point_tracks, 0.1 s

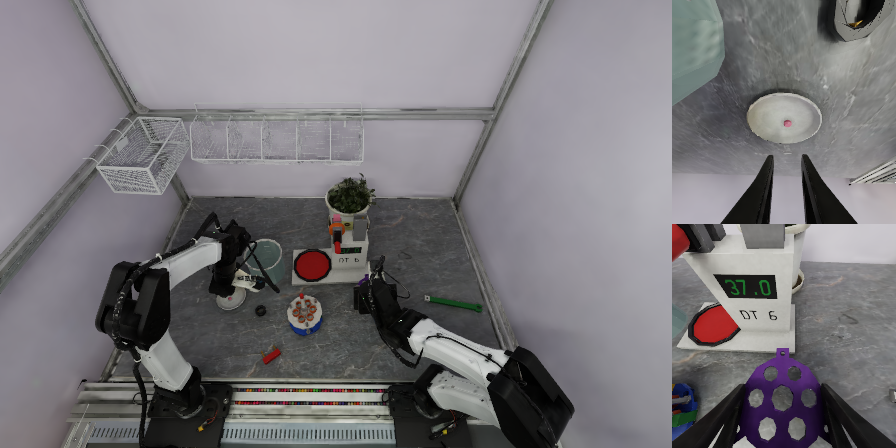R 102 188 860, -11 -24 96, 99 -6 10, 75. L -344 204 900, -27 62 74, 0 77 -64, 26. Camera 886, 0 -64 -77
0: (380.9, 308.7, 0.744)
1: (354.6, 288.7, 0.855)
2: (386.2, 286.2, 0.864)
10: (224.7, 270.6, 0.811)
11: (223.2, 296.8, 0.885)
12: (226.9, 283.1, 0.915)

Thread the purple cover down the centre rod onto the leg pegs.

0: (368.6, 305.8, 0.701)
1: (340.5, 289.6, 0.804)
2: (357.8, 282.5, 0.818)
10: (224.7, 270.6, 0.811)
11: (223.2, 296.6, 0.885)
12: (226.9, 283.3, 0.914)
